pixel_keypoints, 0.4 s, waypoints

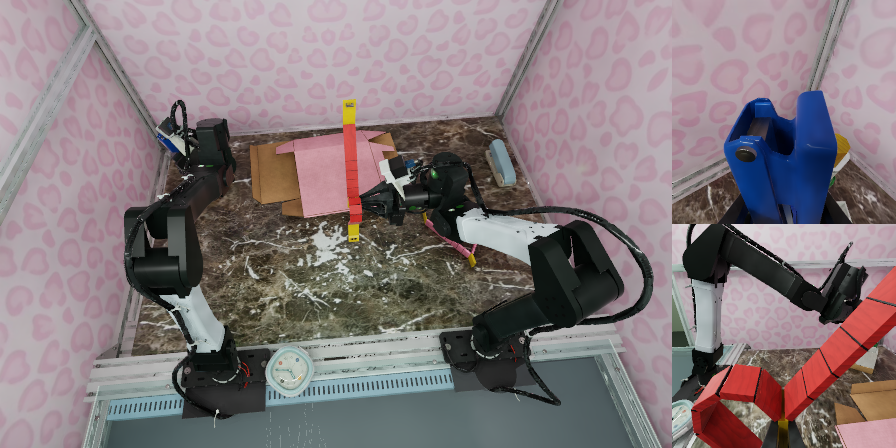R 47 -46 748, -100 9 -2, -8 -83 55, 5. L -395 -188 898, -77 -32 55, 53 -80 28, 39. Camera 869, -3 -52 -85

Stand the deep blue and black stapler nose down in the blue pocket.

R579458494523471496522460491 L374413530350394521345403534
